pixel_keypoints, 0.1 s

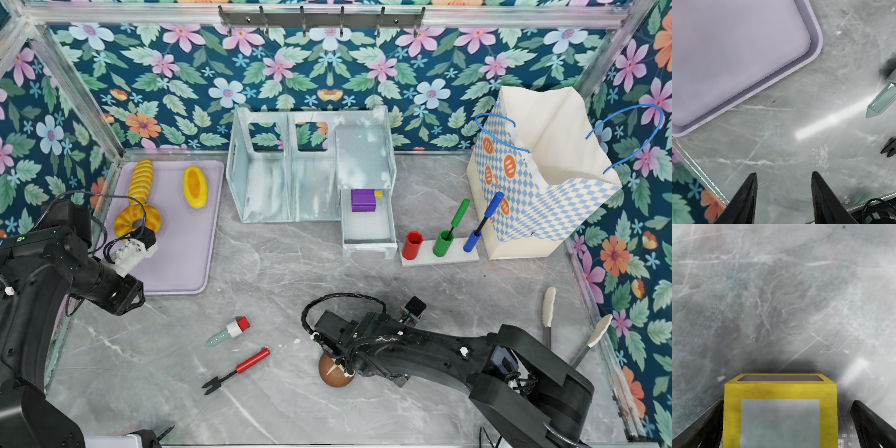R 113 246 828, 34 15 93, 73 58 -36, 91. L -380 134 748, 5 39 92, 89 40 -23, 39. Camera 853, 1 -53 -85

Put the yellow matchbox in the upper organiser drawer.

R540688506533647506576705505 L257582500309620499283597501
